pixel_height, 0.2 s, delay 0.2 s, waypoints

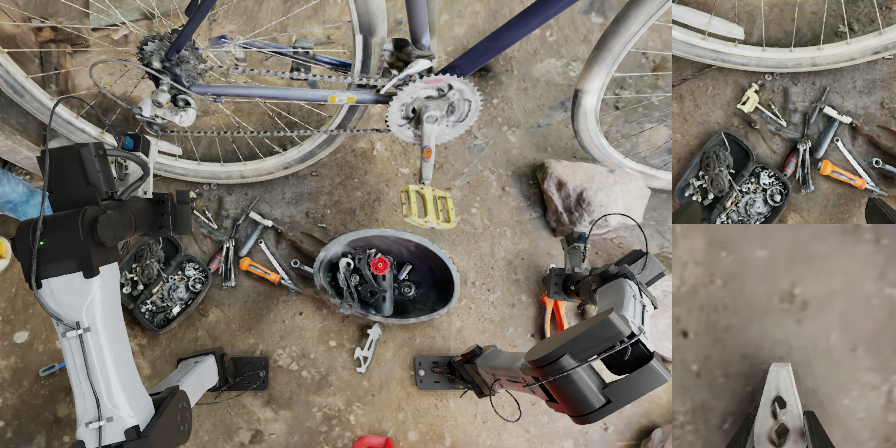R 506 881 149, 4 96 28, 99 -1 -11, 27. L -285 604 228, 1 87 49, 100 0 -2, 92. Camera 910, 1 95 31, 100 -1 0

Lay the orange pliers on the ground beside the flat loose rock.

R550281027501501503517 L160206306500500500500
